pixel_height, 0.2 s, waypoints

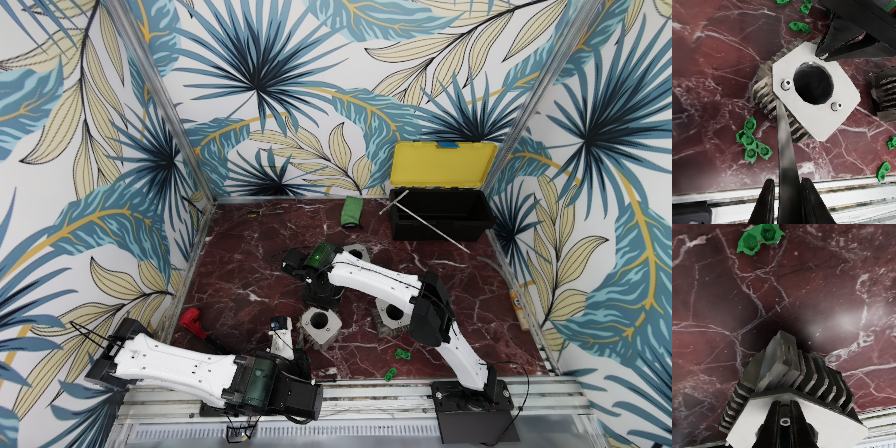R -28 773 317, 0 100 0, 96 0 -29, 7. L -83 737 181, 21 77 60, 95 -30 5, 17. Camera 880, 1 78 62, 100 -1 0

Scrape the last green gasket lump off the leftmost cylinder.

R323307103499500499493 L298353148500500496483
